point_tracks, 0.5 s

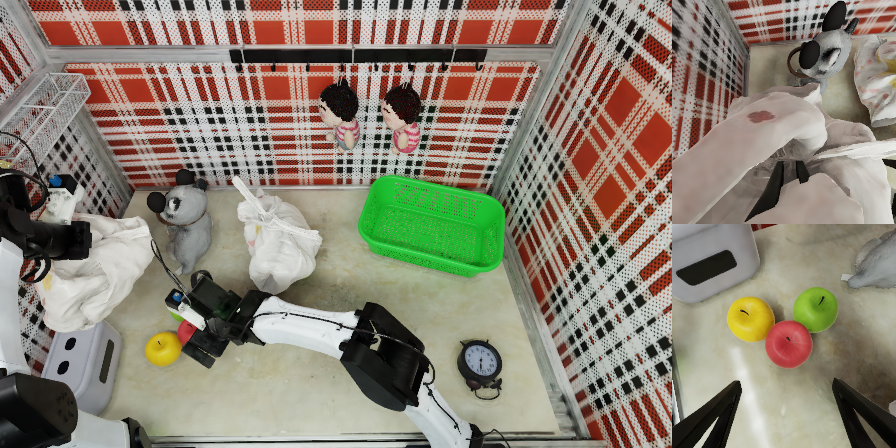R -278 231 838, -57 33 76, 38 -71 59, 92. L -478 37 748, -1 10 99, 100 -1 1, 15. Camera 889, 0 -64 -77
0: (226.7, 323.7, 0.748)
1: (191.5, 354.8, 0.805)
2: (221.2, 309.2, 0.872)
10: (40.5, 238.9, 0.628)
11: (96.3, 242.9, 0.748)
12: (77.9, 243.2, 0.747)

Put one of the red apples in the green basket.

0: (215.4, 320.6, 0.801)
1: (184.3, 355.7, 0.852)
2: (207.7, 310.6, 0.921)
10: (40.5, 238.9, 0.628)
11: (92.4, 243.0, 0.748)
12: (81.9, 243.1, 0.748)
